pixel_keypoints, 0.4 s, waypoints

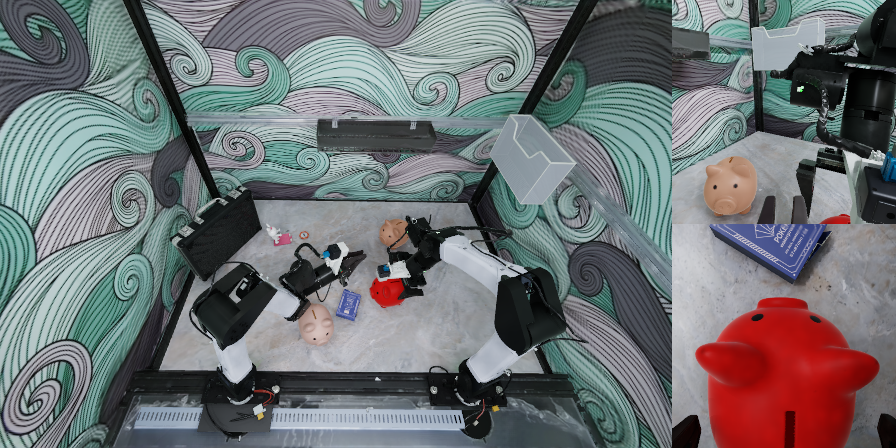R 189 184 866, -41 59 69, -21 -80 56, 98. L 71 92 789, 86 -46 20, 49 66 -57, 8. Camera 868, 2 -66 -75

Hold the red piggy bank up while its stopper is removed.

R579563514563618511551567512 L489578501528555498521541504
